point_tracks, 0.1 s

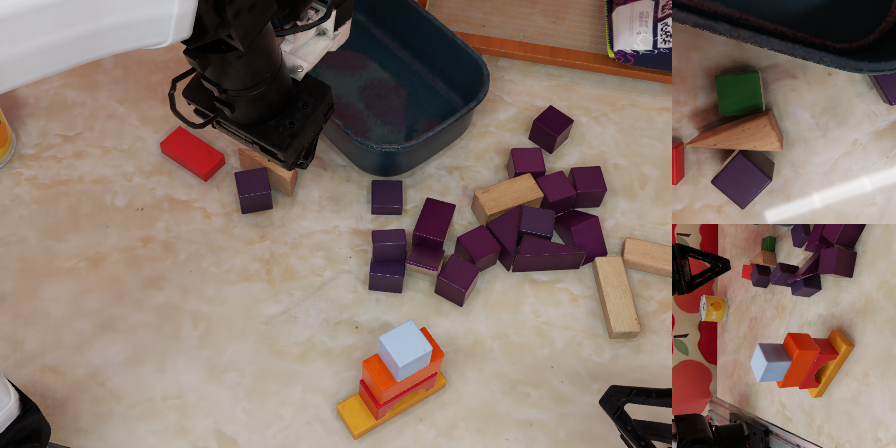R 189 125 558, -58 -31 75, 49 61 63, 44. L -50 -71 749, 13 34 93, 83 48 -29, 49. Camera 699, 0 -54 -84
0: (823.0, 529.3, 0.468)
1: (619.6, 396.9, 0.538)
2: (647.3, 444.0, 0.578)
10: (246.3, 70.4, 0.637)
11: (310.7, 159.5, 0.739)
12: (245.9, 122.7, 0.759)

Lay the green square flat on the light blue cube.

0: (823.1, 529.2, 0.468)
1: (619.7, 397.0, 0.538)
2: (647.2, 443.9, 0.578)
10: (242.4, 52.9, 0.653)
11: (310.2, 138.7, 0.755)
12: (244.2, 104.8, 0.775)
